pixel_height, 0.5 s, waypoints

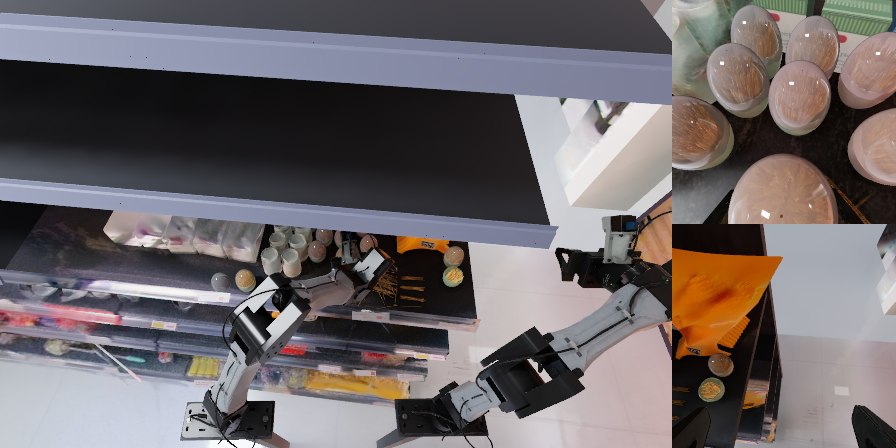R 527 668 380, -2 56 83, 100 3 0, 92. L 34 919 501, -17 62 76, 98 2 21, 53. Camera 981, 1 83 56, 100 -1 0

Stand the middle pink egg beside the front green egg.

R582253313 L309282080501515500495
